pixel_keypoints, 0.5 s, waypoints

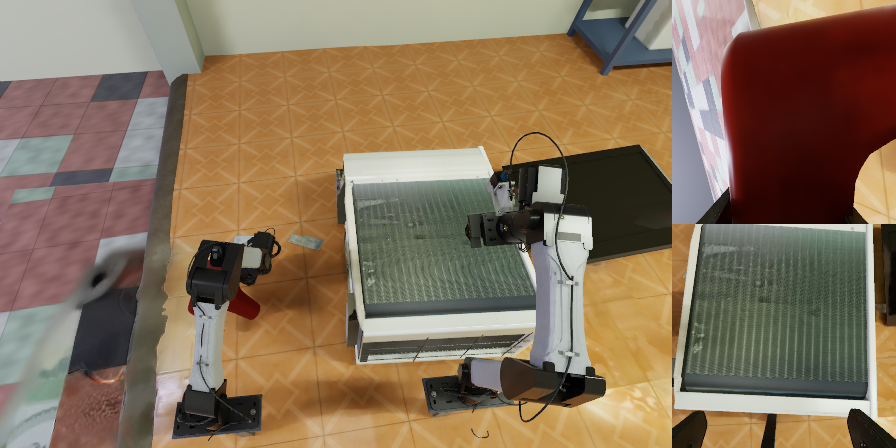R 338 13 788, -3 6 100, 99 -10 4, 92. L -352 161 1193, -72 20 67, 66 50 56, 55. Camera 1319, -2 -56 -83

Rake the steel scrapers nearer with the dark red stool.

R682504500 L410535487405550492395550513
